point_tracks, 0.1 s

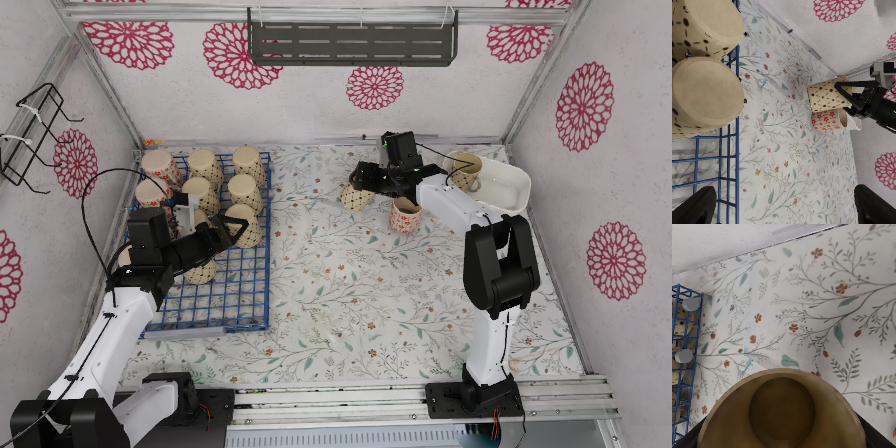R 77 -110 982, -44 -9 89, 88 14 45, 77. L -222 18 827, 58 -31 76, 65 -38 -65, 91. Camera 913, 1 -52 -85
0: (393.4, 180.2, 0.875)
1: (349.8, 177.0, 0.961)
2: (382.2, 184.4, 1.004)
10: (182.6, 253.0, 0.736)
11: (244.9, 222.6, 0.790)
12: (220.0, 241.6, 0.863)

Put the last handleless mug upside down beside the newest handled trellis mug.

0: (393.4, 176.4, 0.836)
1: (350.1, 166.4, 0.913)
2: (367.0, 172.9, 0.947)
10: (188.1, 249.2, 0.738)
11: (250.2, 216.0, 0.773)
12: (231.3, 234.5, 0.858)
